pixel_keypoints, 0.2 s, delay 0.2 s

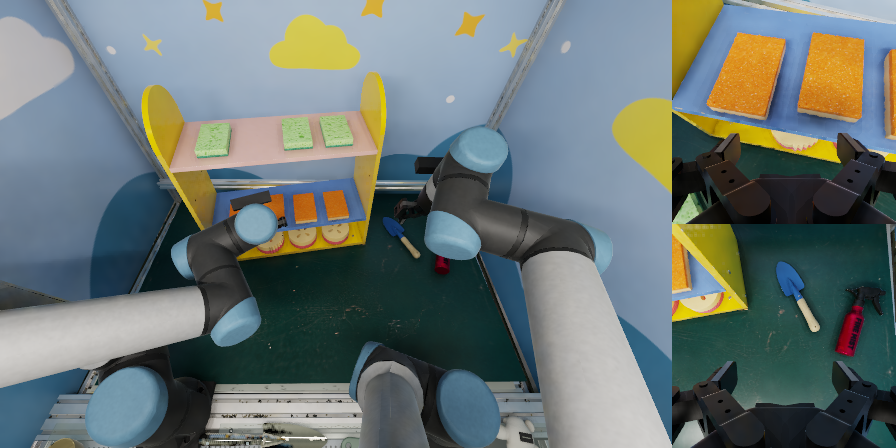R 209 -10 668, -2 36 93, 100 2 2, 85. L -218 16 772, -25 6 97, 93 -28 26, 85. Camera 800, 2 -63 -78

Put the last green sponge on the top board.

R601462500560494500605495500 L408571471417558473387590449
